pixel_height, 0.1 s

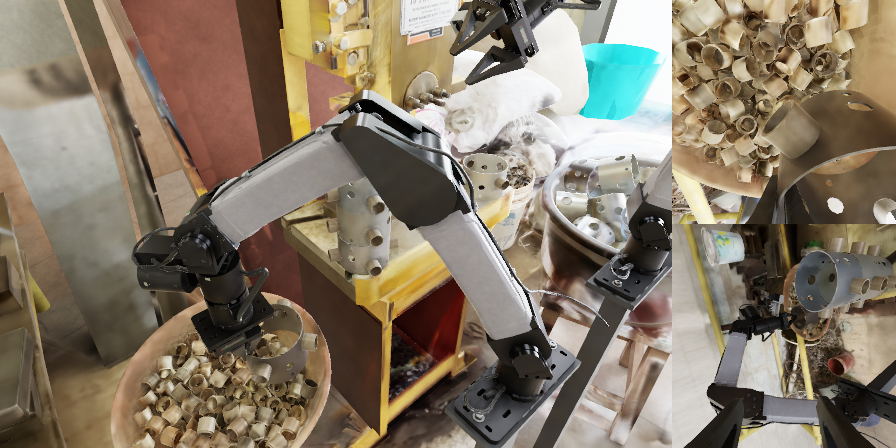R 183 185 638, -78 58 -24, 54 82 20, 55. L -167 533 404, -1 100 5, 82 -2 58, 5. Camera 568, -3 59 80, 100 5 0

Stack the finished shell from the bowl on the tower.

R466063384500500500501 L245321075522502514495
